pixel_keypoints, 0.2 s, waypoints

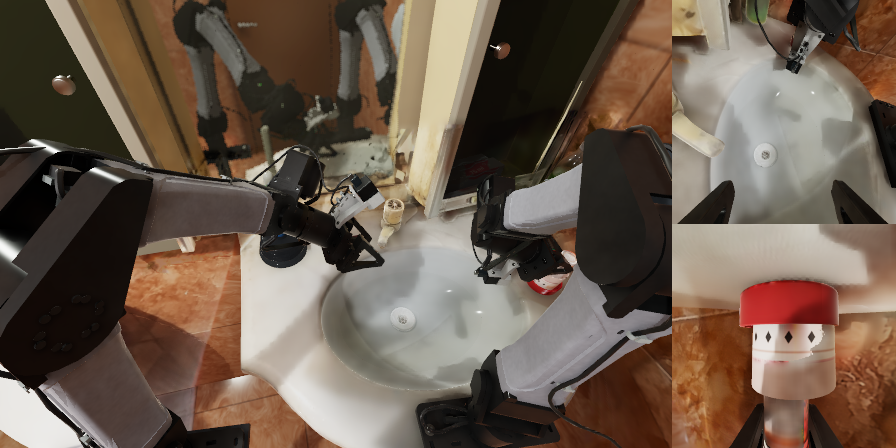R 428 72 571, 91 31 28, 6 -75 65, 29. L 64 46 554, 85 35 40, 21 48 -85, 70. Camera 557, 0 -66 -75

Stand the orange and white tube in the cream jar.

R677531501728573505718545498 L478504500541557504528519496
